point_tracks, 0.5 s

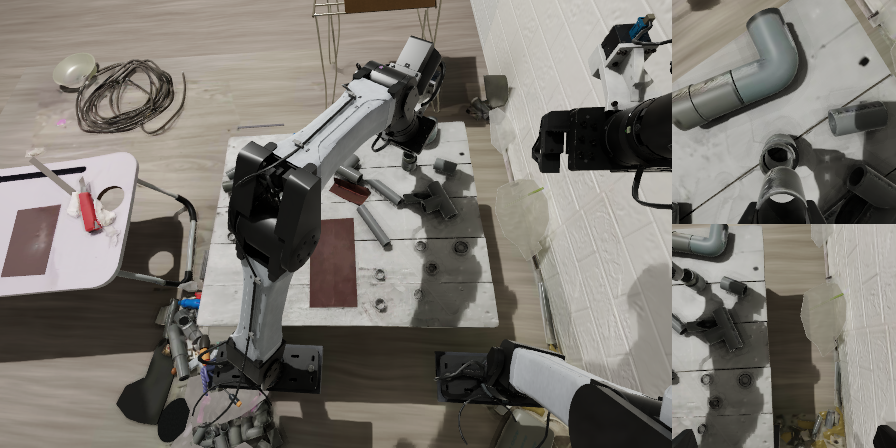R 310 -94 436, 11 -6 99, 99 1 -11, 95. L 152 -171 704, 34 7 94, 81 49 -33, 25. Camera 700, -11 -40 -91
0: (654.7, 131.0, 0.317)
1: (531.0, 151.2, 0.442)
2: (627.3, 149.9, 0.429)
10: (400.0, 120.4, 0.592)
11: (419.5, 145.5, 0.697)
12: (400.3, 136.6, 0.712)

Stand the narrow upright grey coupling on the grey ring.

0: (654.6, 131.0, 0.317)
1: (530.9, 151.2, 0.442)
2: (627.2, 149.8, 0.429)
10: (401.4, 122.6, 0.605)
11: (418.8, 146.0, 0.712)
12: (401.2, 137.9, 0.725)
